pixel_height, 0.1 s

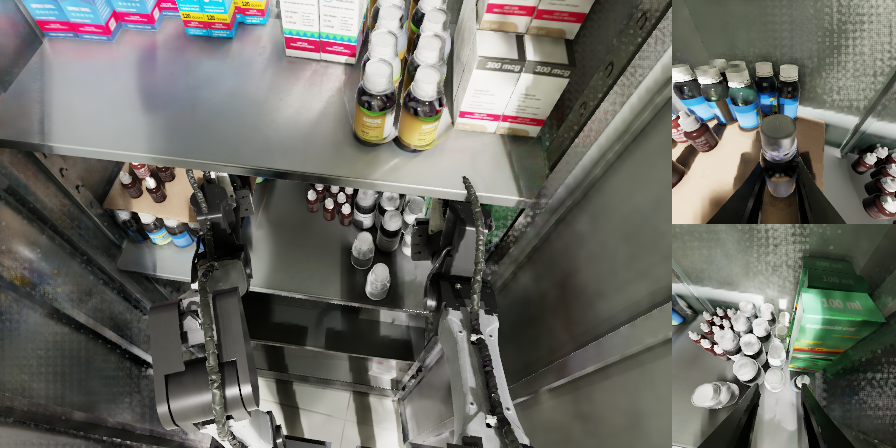R 175 664 393, 2 53 85, 100 -5 1, 43. L -219 683 501, -18 24 95, 98 0 18, 29. Camera 843, 0 87 50, 100 0 0

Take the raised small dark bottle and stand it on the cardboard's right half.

R449220163507528504501 L221174156505495501493
